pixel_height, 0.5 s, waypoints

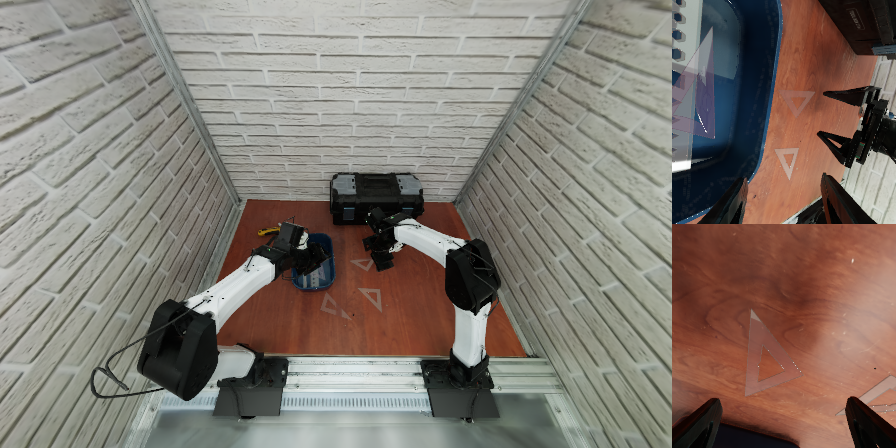R 154 734 414, -13 99 7, 38 11 -92, 87. L -41 653 362, 60 72 35, 69 -69 24, 55. Camera 799, 1 78 63, 100 -1 0

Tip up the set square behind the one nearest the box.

R367258049496519492501 L330257190497504482501
